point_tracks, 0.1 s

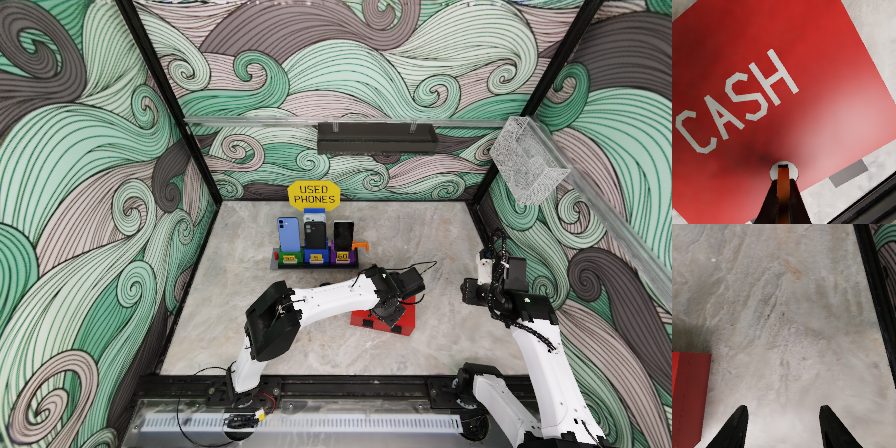R 390 186 781, 7 9 99, 99 12 -8, 49. L 142 259 807, 16 47 87, 71 55 -43, 7. Camera 894, 1 -64 -77
0: (493.5, 296.3, 0.662)
1: (460.1, 287.3, 0.784)
2: (485.2, 290.6, 0.779)
10: (383.8, 302.6, 0.703)
11: (387.9, 315.0, 0.801)
12: (380.7, 308.7, 0.813)

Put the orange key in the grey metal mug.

0: (493.6, 296.3, 0.662)
1: (460.1, 287.2, 0.784)
2: (485.3, 290.5, 0.778)
10: (382.1, 300.8, 0.705)
11: (387.5, 315.8, 0.798)
12: (383.0, 309.2, 0.811)
